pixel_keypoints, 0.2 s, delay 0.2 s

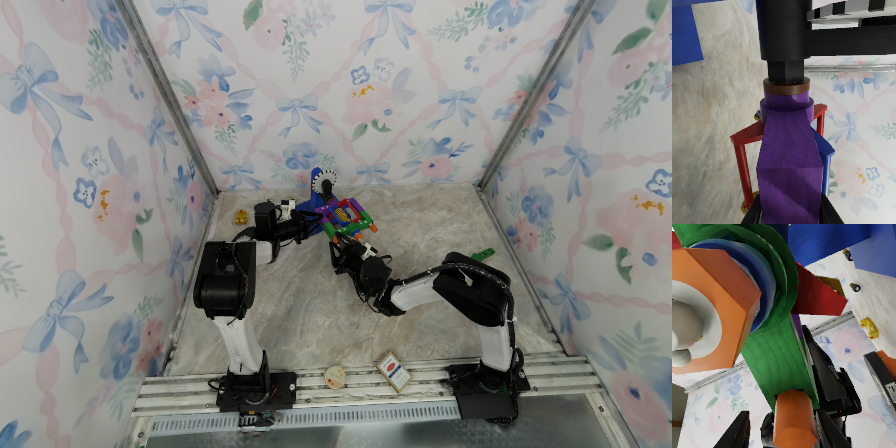R 0 49 841, -52 -68 51, -43 73 54, 38. L -55 -14 900, 84 -29 46, 16 -68 -72, 28. Camera 859, 1 -62 -78

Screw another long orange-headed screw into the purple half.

R523573504505516503497539512 L448510501483488504482500496
